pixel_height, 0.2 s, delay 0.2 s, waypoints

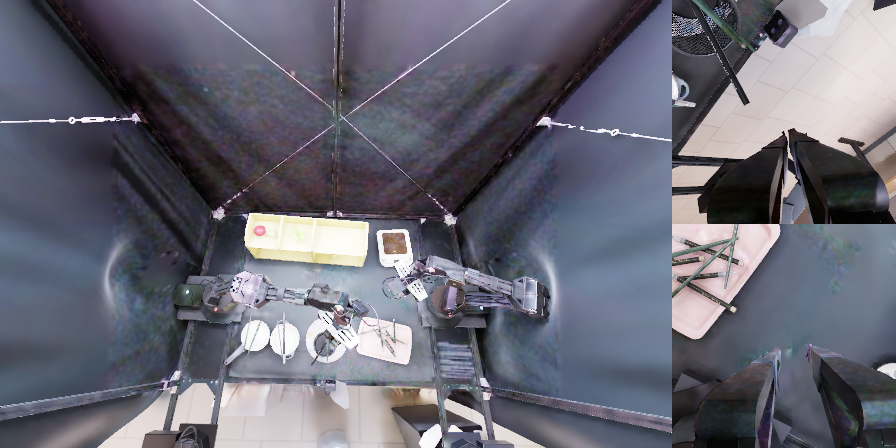R 249 1031 222, -32 93 -18, -49 0 87, 16. L 7 959 29, -8 88 -47, 64 -31 -70, 0. Camera 1248, 2 90 44, 100 -2 0

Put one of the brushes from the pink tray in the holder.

R397291217501500500501 L333346288500500500500
